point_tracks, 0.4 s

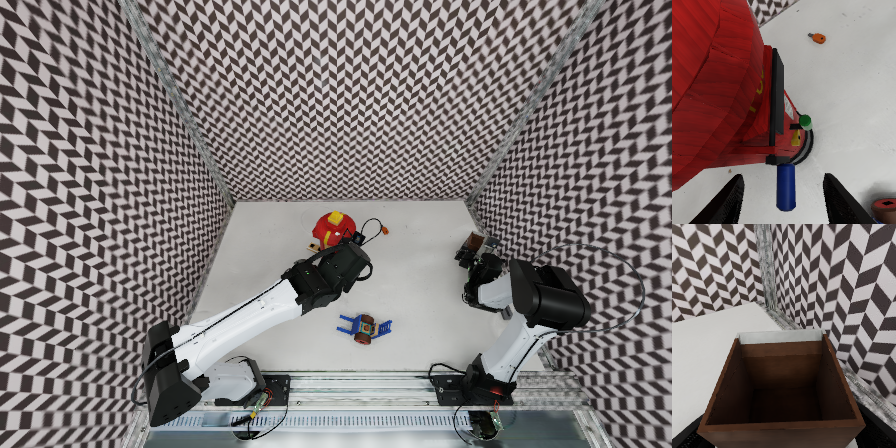R 531 99 860, 45 -50 74, 88 36 -30, 90. L 17 110 658, 17 -11 98, 85 52 -9, 57. Camera 797, -1 -63 -78
0: (478.1, 271.3, 0.771)
1: (462.4, 244.8, 0.876)
2: (493.9, 256.4, 0.843)
10: (334.4, 276.5, 0.541)
11: (353.4, 269.5, 0.655)
12: (330.6, 255.3, 0.661)

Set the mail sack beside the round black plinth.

0: (478.2, 270.5, 0.774)
1: (462.2, 244.2, 0.879)
2: (493.9, 255.8, 0.846)
10: (334.4, 276.4, 0.541)
11: (353.5, 269.6, 0.655)
12: (330.5, 255.3, 0.662)
